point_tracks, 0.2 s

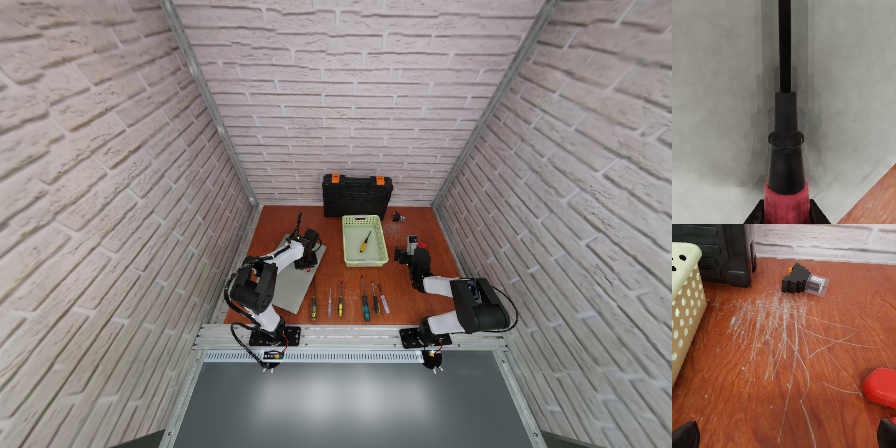R 348 119 943, 3 -47 88, 100 -4 -5, 91. L -143 204 926, -5 50 87, 96 -21 17, 22. Camera 892, 1 -62 -78
0: (413.5, 263.2, 0.837)
1: (394.2, 248.0, 0.946)
2: (416.8, 247.3, 0.940)
10: (304.7, 257.1, 0.822)
11: (311.3, 264.4, 0.929)
12: (302.8, 266.5, 0.922)

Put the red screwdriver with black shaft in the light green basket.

10: (310.9, 248.6, 0.788)
11: (316.6, 257.1, 0.895)
12: (309.0, 258.8, 0.890)
